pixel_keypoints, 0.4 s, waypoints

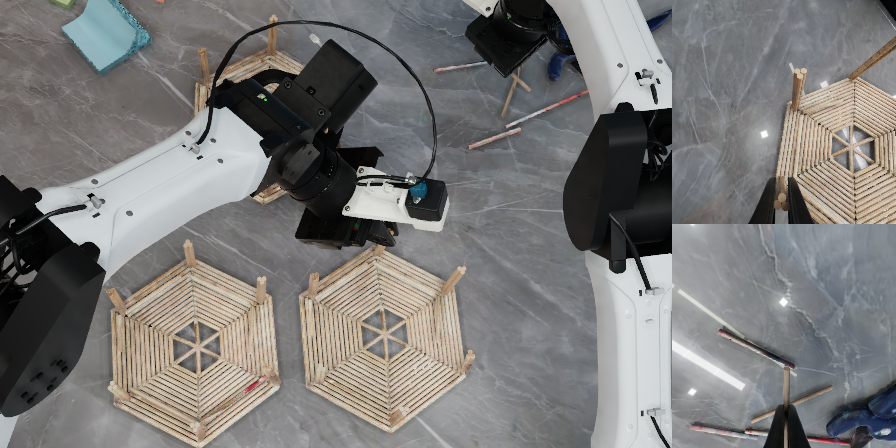R 192 -197 972, -5 24 97, 73 -65 20, 4. L 52 10 851, 58 46 67, -33 89 -33, 10. Camera 875, 5 -35 -94

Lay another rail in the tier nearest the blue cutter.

R771331349719399369728377369 L481428500546531501553499499
